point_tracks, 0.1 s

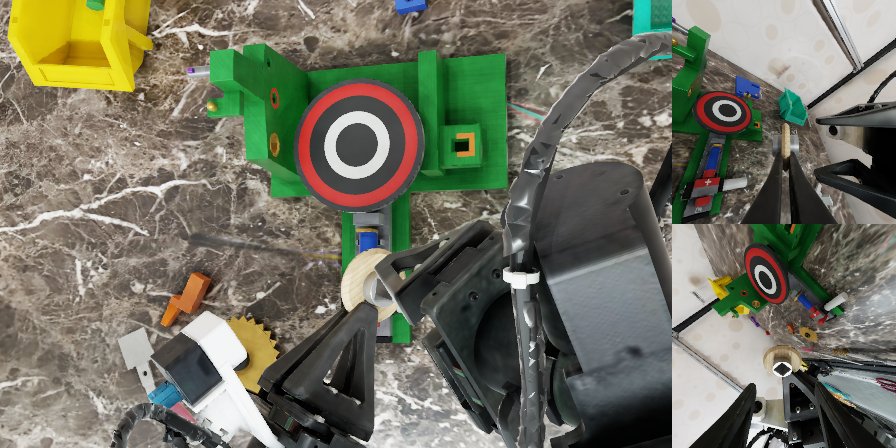R 53 50 483, -49 -13 86, 50 77 40, 60. L 14 67 521, 45 -88 15, 52 12 -85, 8. Camera 692, -32 -7 -95
0: (560.8, 357.9, 0.380)
1: (389.5, 256.1, 0.467)
2: (447.3, 349.1, 0.499)
10: (274.5, 487.8, 0.503)
11: (367.8, 328.0, 0.509)
12: (346.0, 318.7, 0.532)

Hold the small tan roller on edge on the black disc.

0: (562.2, 359.2, 0.378)
1: (389.2, 256.6, 0.465)
2: (447.2, 349.0, 0.497)
10: (274.5, 487.8, 0.503)
11: (364.7, 326.6, 0.512)
12: (348.8, 319.9, 0.529)
